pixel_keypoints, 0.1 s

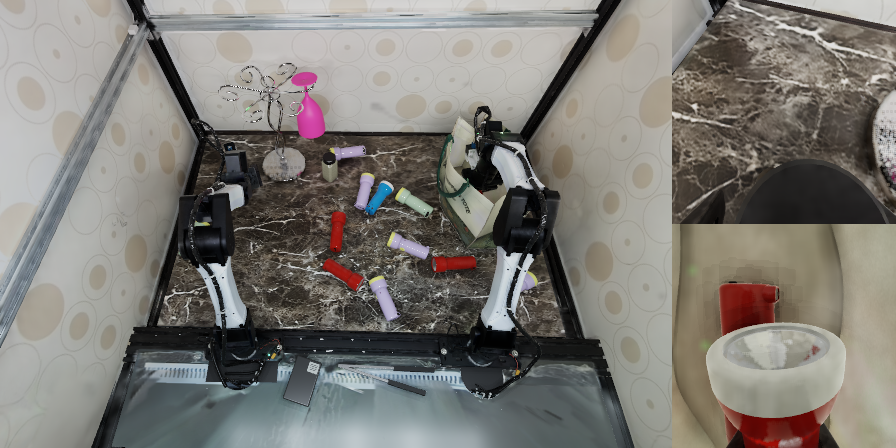R 423 -102 1098, 10 38 92, 99 -16 -4, 34. L -305 -152 1159, -23 -30 93, 95 -27 14, 76. Camera 985, -2 -49 -87

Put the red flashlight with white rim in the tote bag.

R648424509625458507648453506 L405438502422422502390434502
